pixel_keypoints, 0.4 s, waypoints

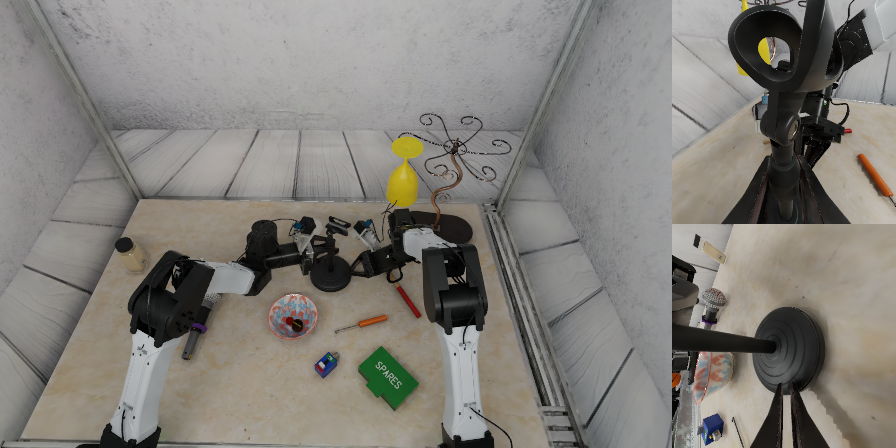R 43 127 1038, -79 37 50, 53 -2 85, 9. L -10 58 981, 94 -16 30, 32 71 -62, 25. Camera 895, -1 -66 -75

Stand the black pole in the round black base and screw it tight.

R553558514514584511520582517 L452537517500549493499535486
